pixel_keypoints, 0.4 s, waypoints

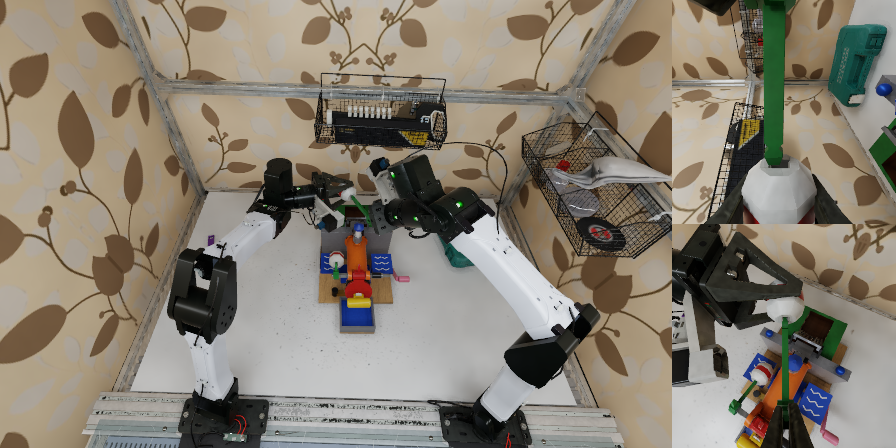R 87 -26 732, -40 -3 91, 87 -34 37, 5. L 29 -85 821, 96 -15 25, -9 66 74, 39. Camera 879, 1 -64 -77

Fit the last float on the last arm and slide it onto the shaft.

R569483500534485502541481498 L467463491512457474514448510
